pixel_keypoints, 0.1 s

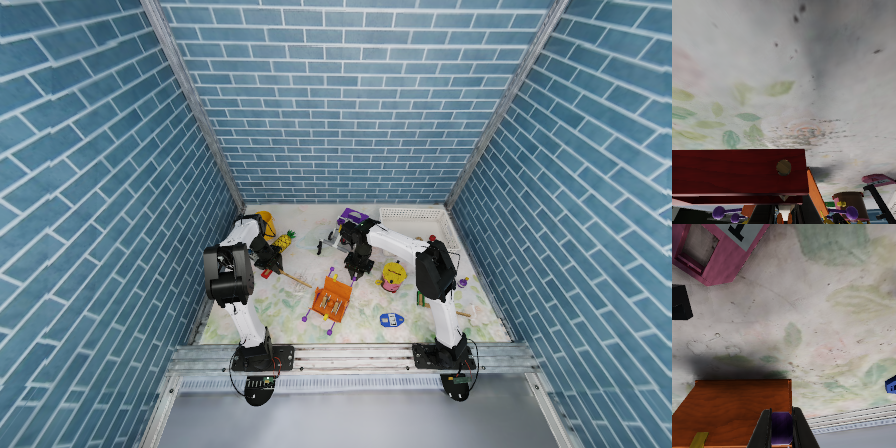R 74 212 859, -15 82 56, 89 35 -28, 16. L -225 183 863, 35 74 58, 44 -67 59, 15. Camera 864, 1 -65 -76

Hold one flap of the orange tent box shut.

R525546500516578498522582502 L427539500445566495442572505
